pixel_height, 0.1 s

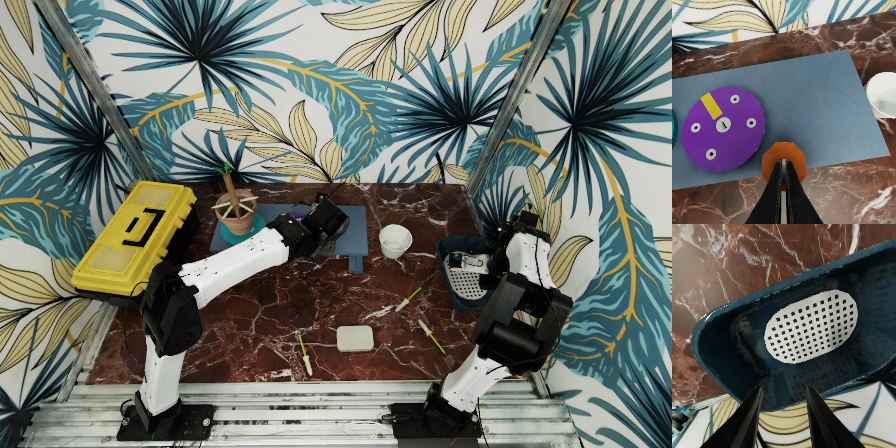R 419 777 434, 5 98 17, 25 -18 95, 44. L -31 709 515, 8 77 64, 98 5 -17, 3. Camera 882, 2 78 62, 100 -2 0

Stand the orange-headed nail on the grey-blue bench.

R485279105500500500501 L326236168503504494497
